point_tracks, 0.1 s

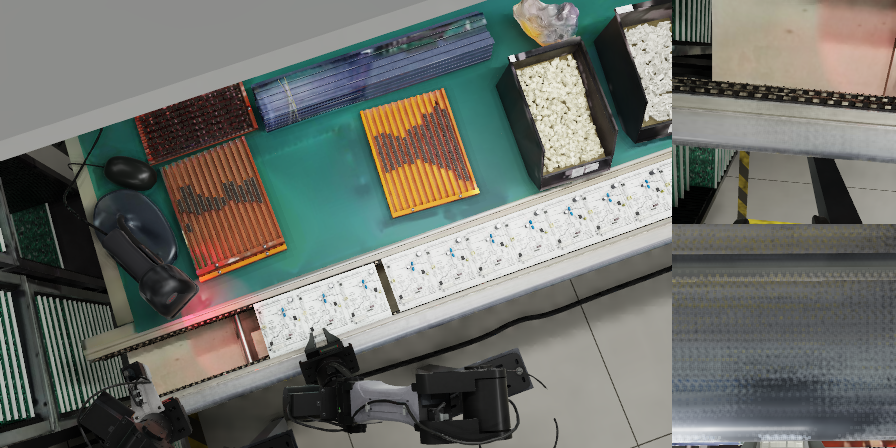R -32 219 1300, -24 -51 82, -94 32 -7, 23. L -302 340 1191, -7 3 100, 91 -41 8, 30. Camera 1337, 0 -19 -98
0: (334.3, 380.9, 1.201)
1: (330.0, 333.5, 1.302)
2: (309.1, 340.9, 1.299)
10: (152.0, 434.7, 1.072)
11: (178.9, 409.8, 1.193)
12: (152.7, 422.0, 1.189)

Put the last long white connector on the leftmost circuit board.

0: (334.0, 380.5, 1.210)
1: (329.7, 333.9, 1.311)
2: (311.3, 340.6, 1.309)
10: (152.0, 434.7, 1.072)
11: (179.1, 409.9, 1.193)
12: (152.8, 422.1, 1.189)
